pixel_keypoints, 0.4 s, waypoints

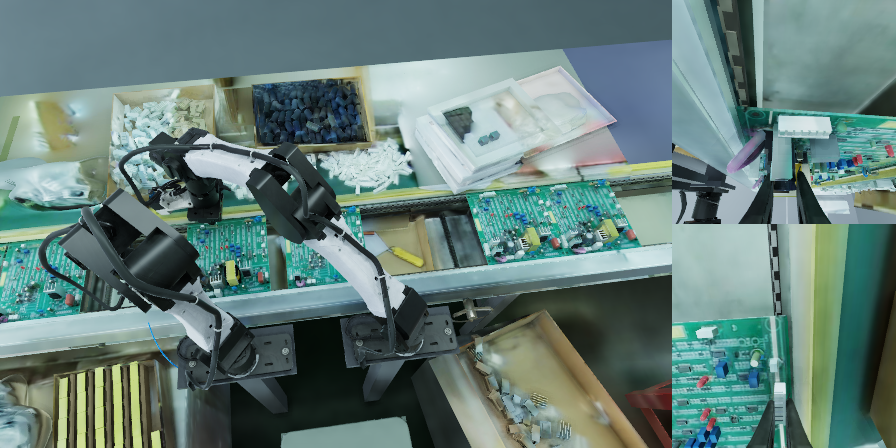R -282 -11 973, -11 49 87, -7 -87 48, 6. L -282 117 890, 49 28 82, -28 -84 45, 15. Camera 1106, 1 -49 -87

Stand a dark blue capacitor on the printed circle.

R368453507377502508378491504 L316568499365578495366591503
